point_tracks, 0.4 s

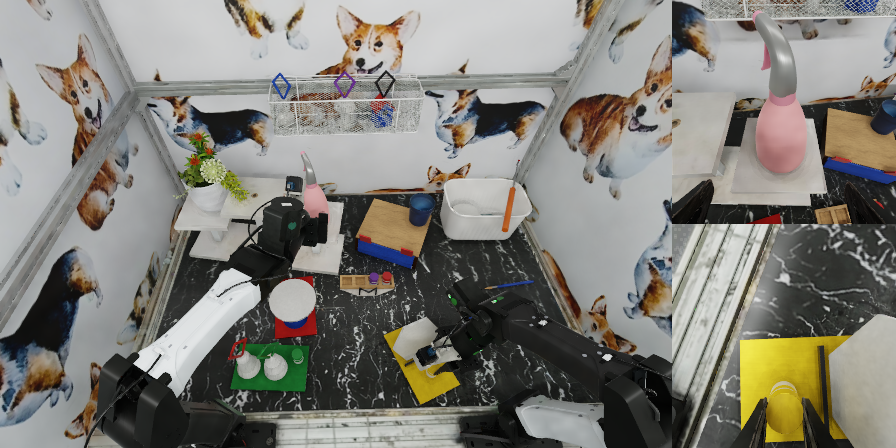R 228 327 791, -46 70 55, -36 -71 61, 25. L -77 -24 786, 14 -44 89, 99 11 -11, 90. Camera 884, -1 -65 -76
0: (470.2, 339.2, 0.725)
1: (440.3, 375.7, 0.777)
2: (429.9, 357.0, 0.804)
10: (288.4, 238.6, 0.679)
11: (326.1, 216.0, 0.780)
12: (278.9, 211.0, 0.791)

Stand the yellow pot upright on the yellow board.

0: (467.9, 343.9, 0.744)
1: (435.4, 374.1, 0.802)
2: (430.9, 365.9, 0.814)
10: (288.3, 238.6, 0.679)
11: (326.2, 216.1, 0.780)
12: (278.8, 211.1, 0.792)
